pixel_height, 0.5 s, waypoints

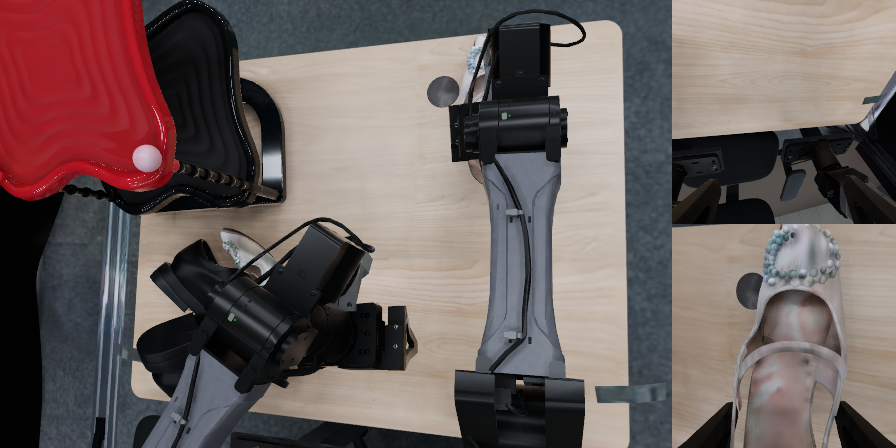R -60 758 198, -24 93 26, 97 24 5, 72. L -195 676 -77, 24 95 -22, 97 -22 10, 91. Camera 867, -34 94 10, 94 34 0

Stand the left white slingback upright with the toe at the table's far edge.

R495132100497500498460 L340358174515544531501
